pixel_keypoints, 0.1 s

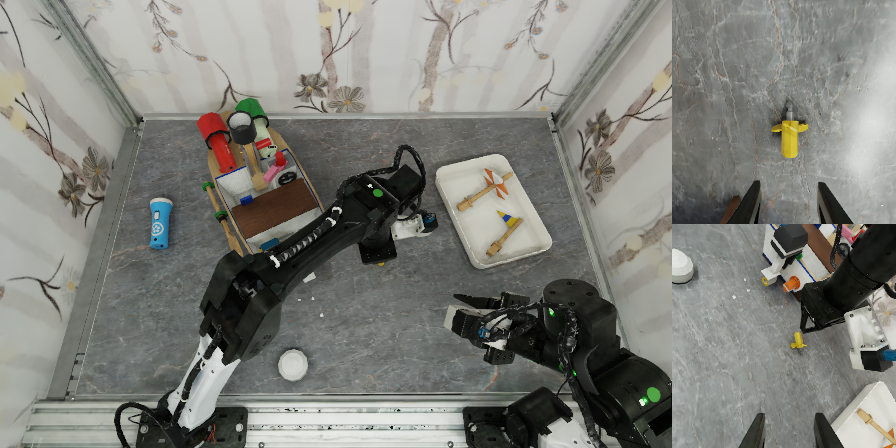R 198 136 645, -62 -17 77, 24 -97 -2, 31. L 82 46 838, 13 35 93, 16 92 -37, 40. Camera 858, 0 -45 -89

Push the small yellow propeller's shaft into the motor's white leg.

R697670500619652500627601500 L535505509538558507532514509
